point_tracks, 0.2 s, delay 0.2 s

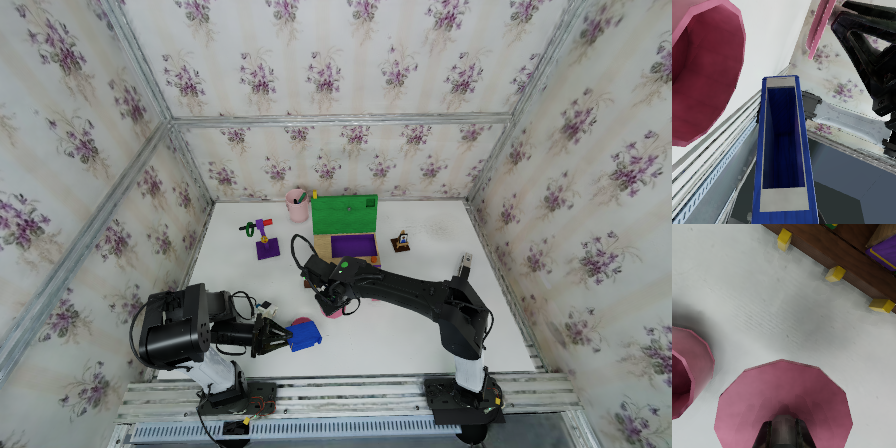R -9 234 819, -11 48 87, 83 -44 35, 16. L -133 310 750, 98 14 14, 20 -87 -46, 24. Camera 884, 0 -64 -77
0: (337.6, 292.2, 0.714)
1: (327.8, 306.1, 0.812)
2: (338.0, 299.6, 0.825)
10: (241.8, 334.3, 0.732)
11: (288.1, 332.6, 0.740)
12: (286.3, 343.5, 0.760)

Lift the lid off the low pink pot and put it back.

0: (337.6, 292.2, 0.714)
1: (330.1, 304.6, 0.815)
2: (335.7, 301.0, 0.822)
10: (237.5, 328.8, 0.703)
11: (284.5, 334.7, 0.727)
12: (282.7, 337.4, 0.740)
